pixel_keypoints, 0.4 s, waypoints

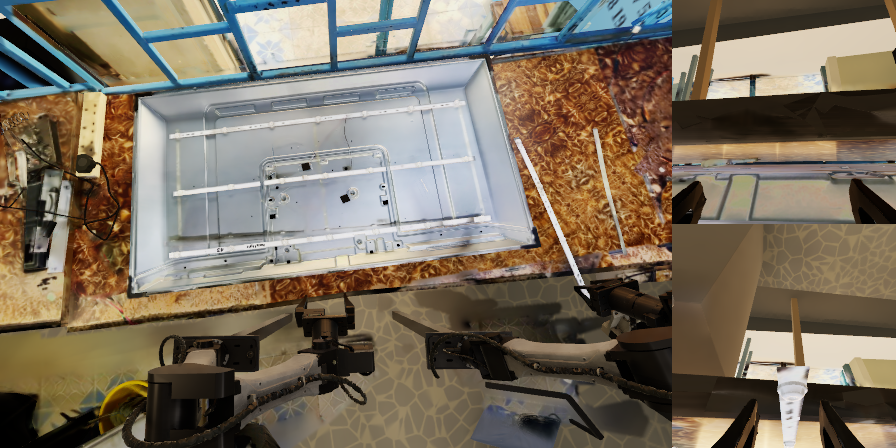R 635 160 828, -9 -11 99, -96 27 -6, 42. L -26 186 811, -2 -54 84, -100 3 0, 93. Camera 866, -2 -20 -98

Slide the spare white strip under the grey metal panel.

R788613521747588516740591519 L489672500467613500512610501
